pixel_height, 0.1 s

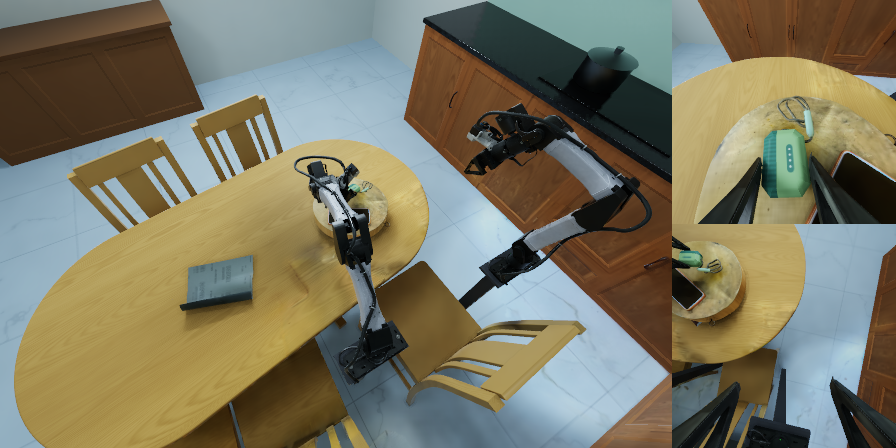R 479 722 718, -33 87 35, 74 1 67, 92. L 59 889 743, 62 58 52, 62 4 -78, 47. Camera 1007, 0 84 55, 100 0 0

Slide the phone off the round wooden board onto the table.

R467167279503495502500 L342186154502489501489
